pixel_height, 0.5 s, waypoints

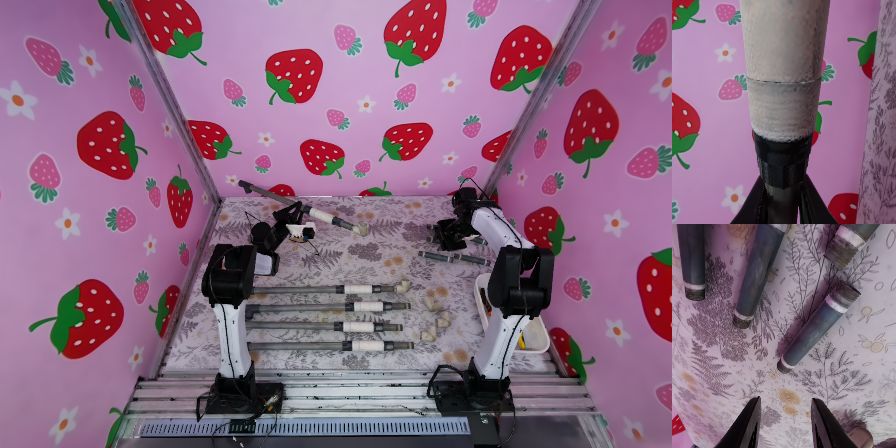R 338 798 573, -19 95 26, 20 30 -93, 38. L -138 717 676, 54 -14 83, 20 98 3, 22. Camera 894, -1 77 64, 100 2 0

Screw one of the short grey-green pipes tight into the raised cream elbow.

R440250057476540492499 L300208175499500500478
